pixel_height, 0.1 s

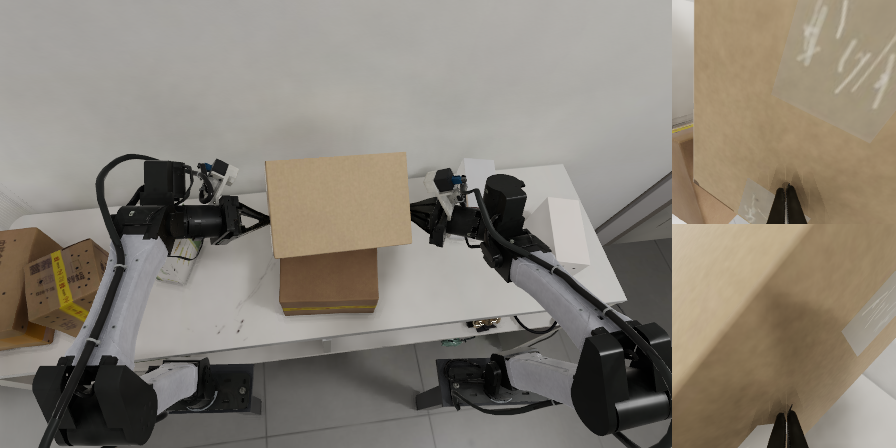R 149 693 395, -90 25 36, 40 16 90, 0. L -127 666 355, 84 47 29, 52 -85 -12, 0. Camera 920, 1 89 46, 100 -2 0

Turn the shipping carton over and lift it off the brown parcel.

R401205253533481497500 L272214264529519503500
